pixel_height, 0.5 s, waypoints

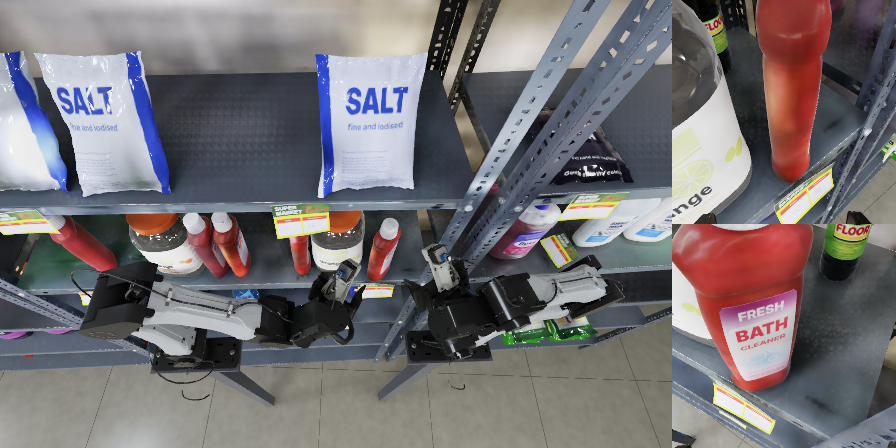R 209 743 319, -40 55 73, 86 -5 51, 86. L 46 756 304, 56 40 73, 79 0 -61, 60. Camera 1302, 1 86 52, 100 -2 0

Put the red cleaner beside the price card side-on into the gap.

R460273602493505507494 L352282543500501501501
